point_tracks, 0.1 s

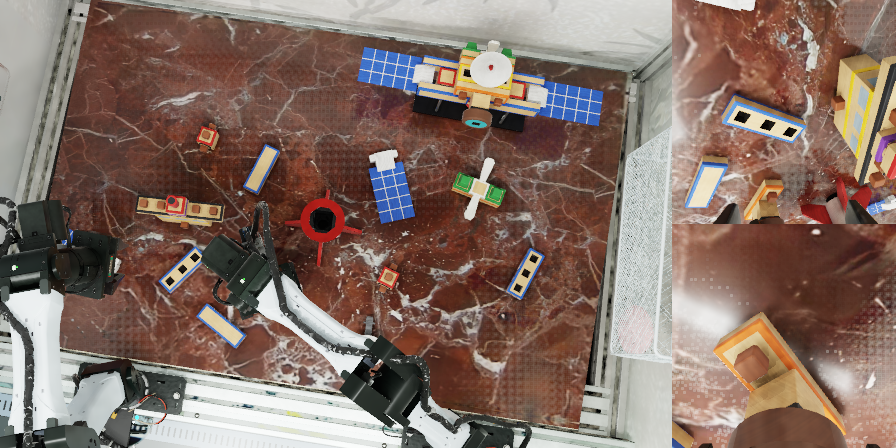R -118 126 1296, 1 17 99, 95 -32 5, 67. L -366 61 1210, 29 -3 96, 15 -99 -8, 46. Camera 1361, 0 -17 -98
0: (263.6, 288.0, 1.178)
1: (247.8, 301.4, 1.294)
2: (293.7, 285.6, 1.298)
10: (73.7, 266.4, 1.095)
11: (121.8, 240.8, 1.207)
12: (116.9, 279.4, 1.212)

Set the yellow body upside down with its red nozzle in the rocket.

0: (262.5, 288.5, 1.167)
1: (246.4, 302.1, 1.283)
2: (293.0, 286.0, 1.288)
10: (81.5, 240.4, 1.105)
11: (129.1, 222.2, 1.219)
12: (123.1, 261.4, 1.220)
